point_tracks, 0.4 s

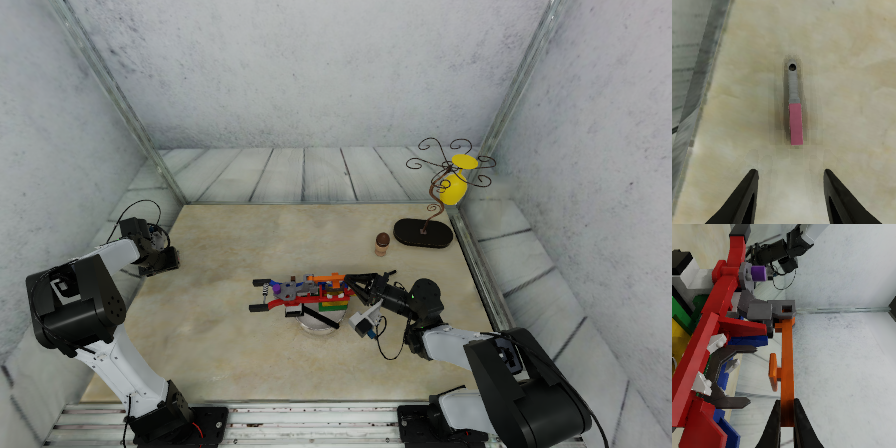R 34 142 665, -91 -34 25, 4 -66 -75, 9. L -551 137 875, -14 31 94, 94 -26 23, 43. Camera 792, 0 -66 -75
0: (395.3, 299.6, 0.635)
1: (349.0, 283.0, 0.676)
2: (349.9, 277.2, 0.654)
10: (151.3, 258.7, 0.762)
11: (180.2, 262.6, 0.882)
12: (159.6, 268.3, 0.867)

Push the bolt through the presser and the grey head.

0: (395.4, 299.6, 0.635)
1: (349.2, 282.1, 0.672)
2: (349.8, 278.1, 0.657)
10: (154.7, 255.0, 0.781)
11: (182.7, 259.5, 0.901)
12: (162.2, 265.6, 0.886)
